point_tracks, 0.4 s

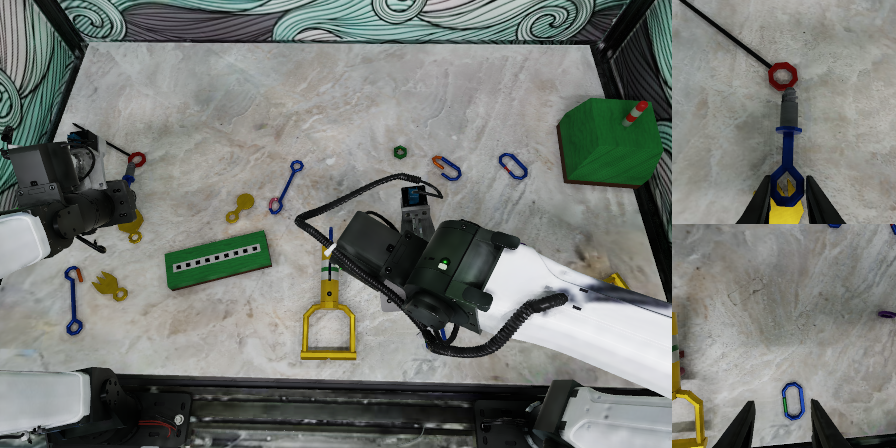R 117 70 594, 14 4 99, 99 -10 -14, 39. L -369 -46 747, -2 -22 97, 99 -15 -2, 25. Camera 698, -2 -42 -91
0: (426.5, 283.5, 0.475)
1: (399.4, 276.4, 0.598)
2: (442.9, 273.0, 0.590)
10: (84.0, 210.6, 0.630)
11: (134.9, 195.1, 0.746)
12: (109.4, 199.0, 0.747)

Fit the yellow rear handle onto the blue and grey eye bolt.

0: (485.7, 276.8, 0.459)
1: (450.5, 284.2, 0.580)
2: (494.7, 277.1, 0.570)
10: (92.9, 198.9, 0.618)
11: (146.5, 182.0, 0.730)
12: (135.6, 181.7, 0.733)
